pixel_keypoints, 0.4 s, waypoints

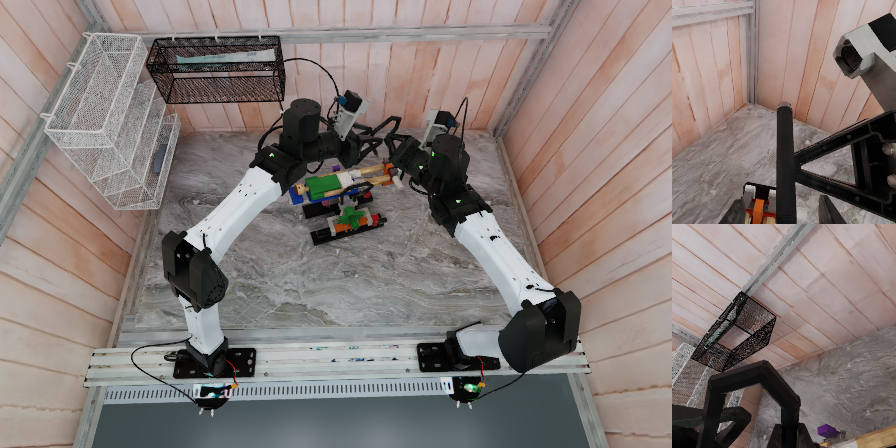R 126 -193 813, -48 -67 57, 63 20 75, 8. L 80 -193 798, 88 -26 40, 45 71 -54, 40. Camera 966, -1 -49 -87

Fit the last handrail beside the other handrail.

R588417499553367501558372494 L487384492543382489528355494
